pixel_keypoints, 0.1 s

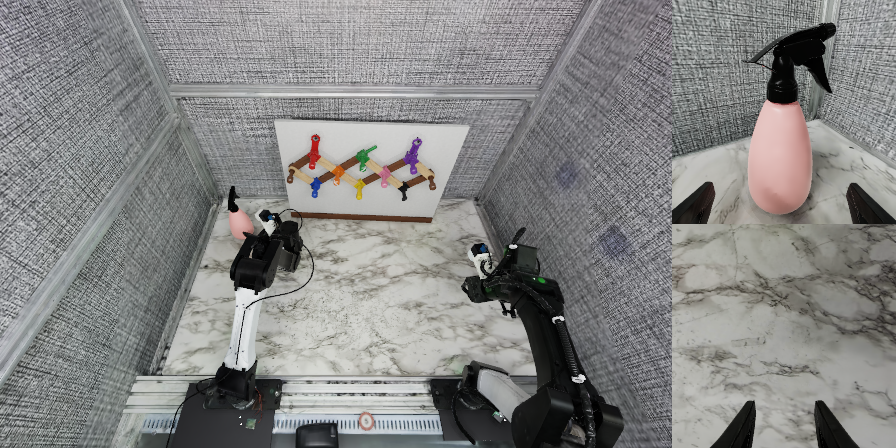R 393 180 804, -9 18 98, 98 -13 12, 42. L -297 5 1020, -87 -39 31, 50 -68 54, 92. Camera 886, 0 -64 -77

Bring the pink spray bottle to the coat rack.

R664596499624595499647589500 L445524512428491513409521511
